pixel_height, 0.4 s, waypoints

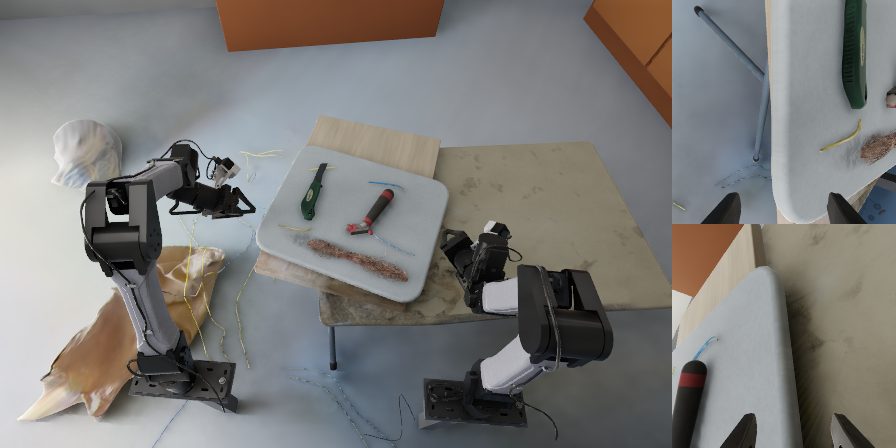R 309 859 480, -9 51 86, 63 69 -34, 45. L -219 846 552, 71 70 12, 70 -67 -24, 52. Camera 907, 2 85 52, 100 -2 0

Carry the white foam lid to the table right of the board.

R449238055506493499501 L248213056496501495501
